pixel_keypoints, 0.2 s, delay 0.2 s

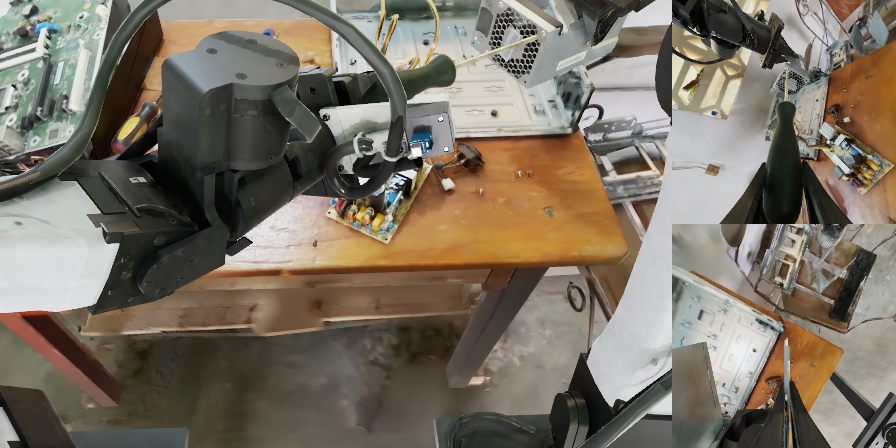R 283 -209 583, 27 44 86, 49 70 -51, 3. L 32 -110 469, 58 -50 64, 26 86 43, 33. Camera 542, 2 -57 -82

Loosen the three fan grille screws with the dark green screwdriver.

R766108500735218499748231504 L438342473546315458536285507
